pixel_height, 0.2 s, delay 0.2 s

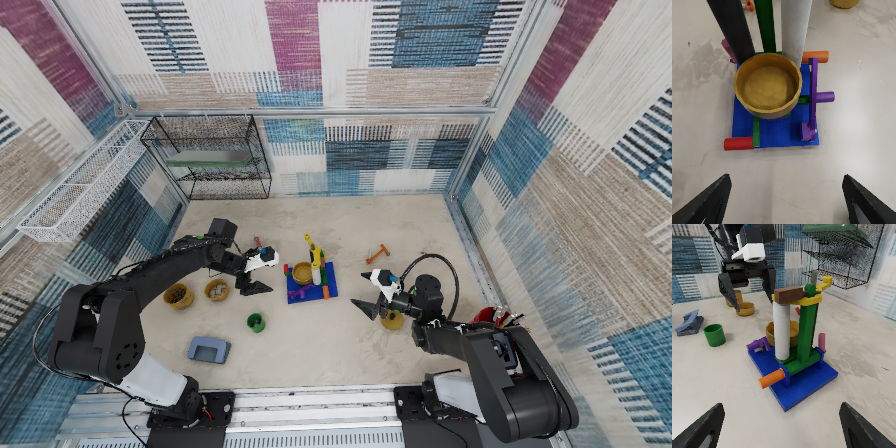R 61 666 303, -90 14 40, 41 2 91, 81. L -203 688 351, 68 73 6, 10 -1 -99, 81. Camera 794, -1 78 62, 100 1 0

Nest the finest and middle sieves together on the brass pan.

R360288128500500500501 L248281123504472495501
